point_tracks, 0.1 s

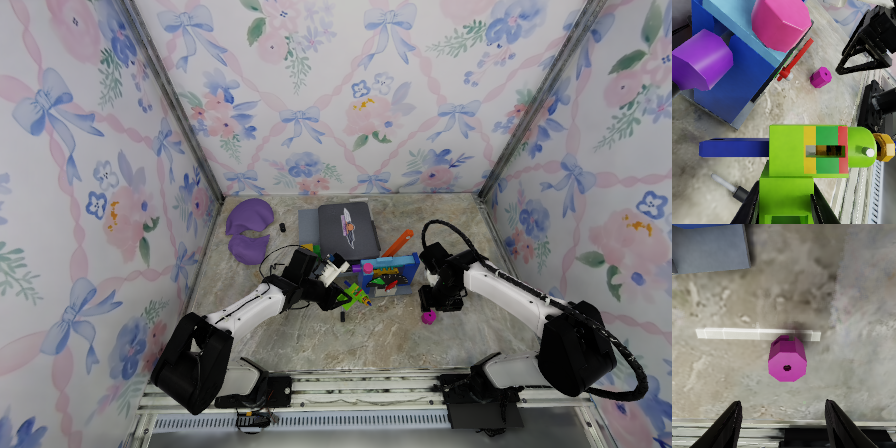R 292 252 834, 0 64 77, 100 -3 3, 61. L 26 212 818, 81 29 52, 46 26 -85, 30. Camera 900, 0 -62 -78
0: (445.9, 289.7, 0.742)
1: (420.2, 308.7, 0.833)
2: (447.0, 307.8, 0.835)
10: (310.1, 289.7, 0.756)
11: (349.3, 300.6, 0.796)
12: (341.0, 292.4, 0.839)

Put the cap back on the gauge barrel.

0: (446.4, 290.5, 0.744)
1: (420.7, 308.5, 0.837)
2: (447.7, 308.0, 0.837)
10: (310.1, 289.6, 0.756)
11: (348.1, 299.4, 0.802)
12: (342.1, 293.5, 0.833)
